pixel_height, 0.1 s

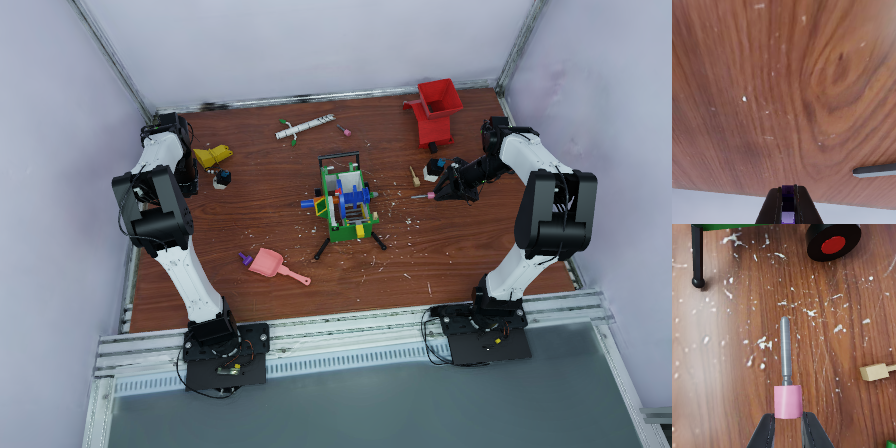R 244 835 516, -60 80 2, 0 -2 100, 14. L -424 876 556, -26 96 4, 14 8 -99, 6. Camera 936, -2 89 46, 100 2 0

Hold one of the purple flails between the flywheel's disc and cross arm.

R419185145479499510486 L191181118520485485494
